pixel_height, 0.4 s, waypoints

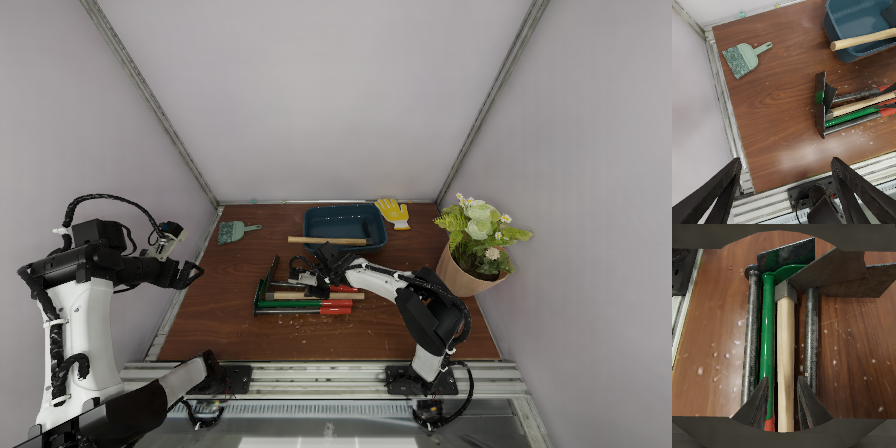R -108 725 304, -64 77 -2, 1 3 100, 31. L -418 520 283, 15 85 50, 96 0 -28, 94. Camera 798, -1 77 64, 100 1 0

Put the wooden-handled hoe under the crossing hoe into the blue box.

R304290072502499505499 L185268278500500500500
